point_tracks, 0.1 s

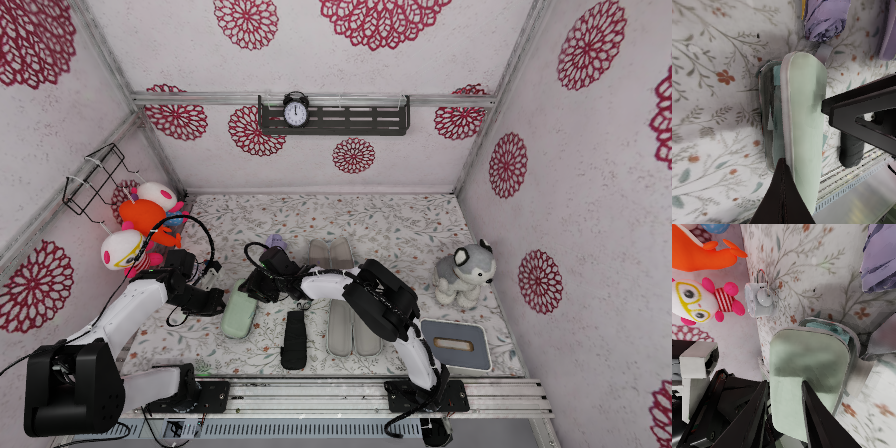R -264 197 848, -82 30 48, 55 59 59, 35. L -321 243 821, 37 47 80, 93 -15 -35, 0. Camera 862, 0 -65 -76
0: (276.0, 282.7, 0.790)
1: (239.6, 286.5, 0.832)
2: (253.3, 294.9, 0.864)
10: (190.7, 297.9, 0.725)
11: (226.2, 308.8, 0.817)
12: (220.6, 309.2, 0.824)

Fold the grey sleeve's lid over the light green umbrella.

0: (272.3, 283.0, 0.794)
1: (236.0, 286.3, 0.835)
2: (249.3, 294.4, 0.868)
10: (178.4, 293.2, 0.694)
11: (216.5, 310.4, 0.781)
12: (197.0, 309.8, 0.796)
